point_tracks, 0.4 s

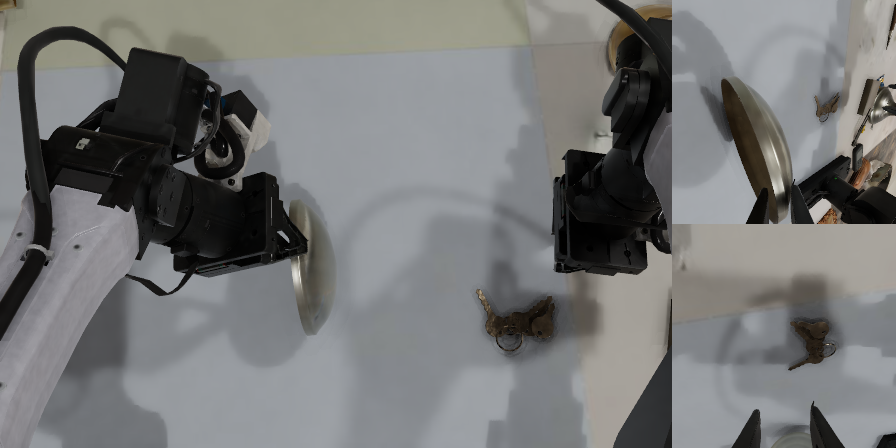R 207 21 778, -13 40 91, -8 91 -41, 31. L -41 19 747, 60 22 77, 80 -20 -56, 12. Camera 847, 0 -35 -94
0: (622.4, 189.4, 0.669)
1: (563.9, 221.6, 0.788)
2: (565.8, 273.1, 0.767)
10: (188.0, 215.0, 0.654)
11: (303.1, 242.7, 0.738)
12: (274.5, 249.6, 0.756)

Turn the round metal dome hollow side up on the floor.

0: (660.3, 178.4, 0.649)
1: (606.2, 207.8, 0.769)
2: (608.6, 260.8, 0.751)
10: (250.0, 220.2, 0.650)
11: (308.8, 253.6, 0.759)
12: (287.3, 253.1, 0.765)
